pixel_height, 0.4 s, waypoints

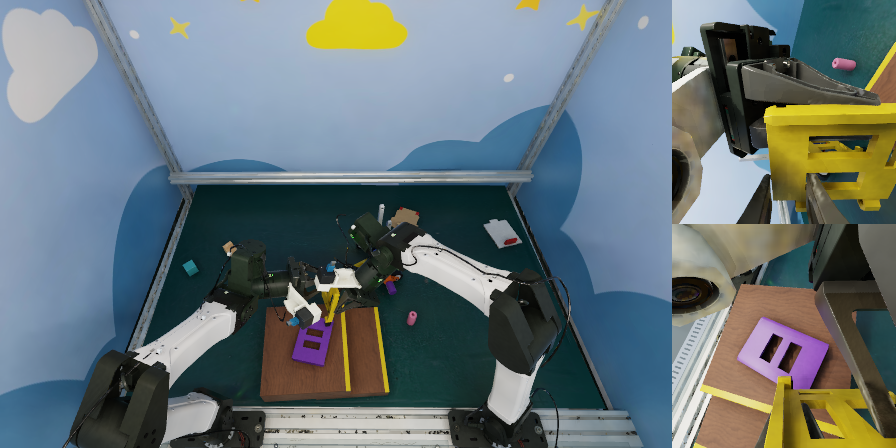R -5 727 346, -64 70 -32, -29 17 94, 17. L -31 691 395, 93 26 24, -20 95 -24, 23. Camera 892, -1 78 63, 100 1 0

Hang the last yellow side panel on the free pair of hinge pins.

R337307167500500501483 L326280202500500500516
